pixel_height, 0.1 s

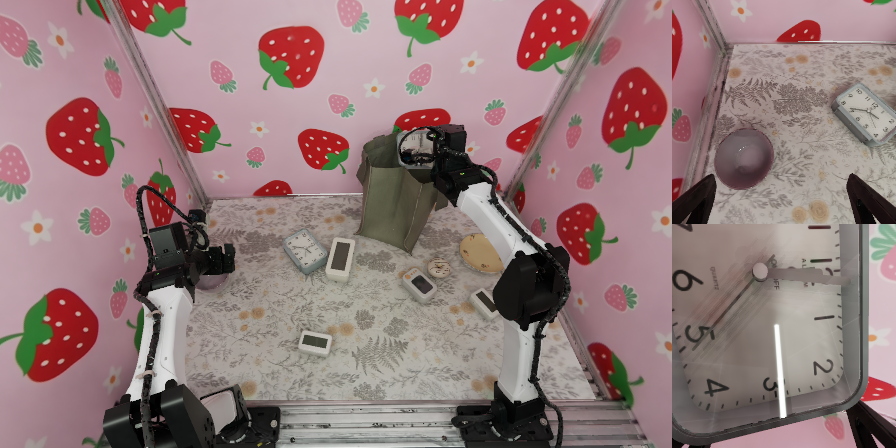R 299 536 727, 37 25 90, -14 -94 32, 95. L -322 656 472, 0 65 76, 100 0 0, 95. Camera 886, -2 76 65, 100 2 0

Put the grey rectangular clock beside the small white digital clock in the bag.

R451145349503502501501 L213252229500500500500
